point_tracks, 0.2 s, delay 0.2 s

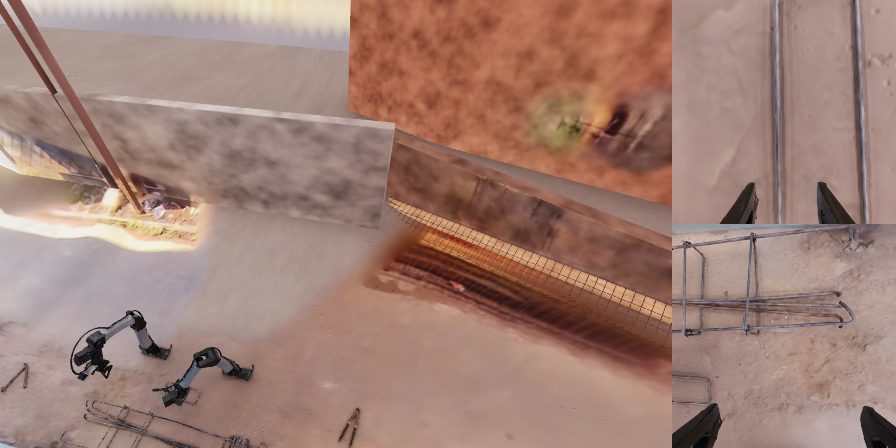R -1388 886 1884, -9 95 31, -97 -15 17, 93. L -992 1111 2050, -38 54 75, 30 -69 66, 42. Camera 2292, 0 -70 -71
0: (97.0, 358.0, 1.846)
1: (108.0, 377.0, 1.874)
2: (91.8, 372.5, 1.893)
10: (181.4, 395.0, 1.961)
11: (183.9, 392.7, 2.071)
12: (178.0, 402.8, 2.030)

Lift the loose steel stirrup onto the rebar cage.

10: (182.5, 396.2, 1.968)
11: (184.7, 394.0, 2.077)
12: (178.9, 404.0, 2.037)
